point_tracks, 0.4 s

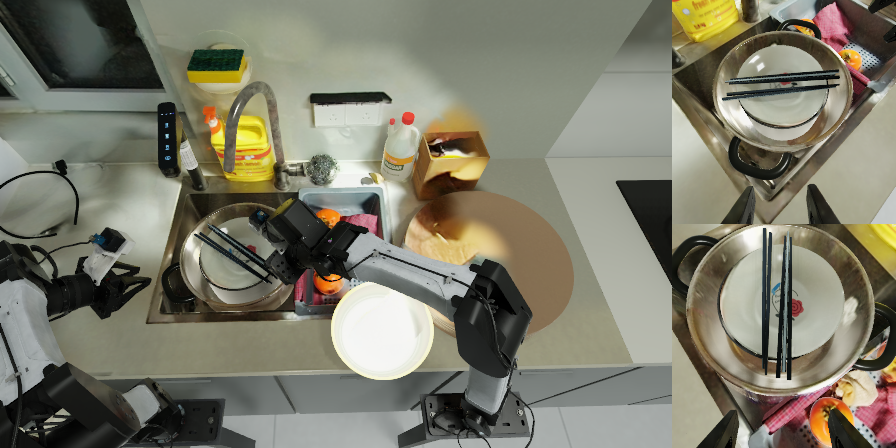R -117 70 809, -50 14 85, 56 -70 44, 60. L -379 102 731, 48 -10 87, 76 55 -36, 36. Camera 1059, 1 -54 -84
0: (305.4, 252.7, 0.707)
1: (268.9, 270.8, 0.791)
2: (292.4, 243.2, 0.827)
10: (71.0, 292.6, 0.627)
11: (147.2, 285.6, 0.721)
12: (130.8, 268.3, 0.741)

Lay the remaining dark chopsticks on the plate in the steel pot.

0: (306.0, 252.3, 0.703)
1: (269.0, 270.3, 0.788)
2: (292.7, 242.5, 0.823)
10: (70.8, 292.4, 0.627)
11: (147.1, 285.5, 0.721)
12: (130.7, 268.2, 0.741)
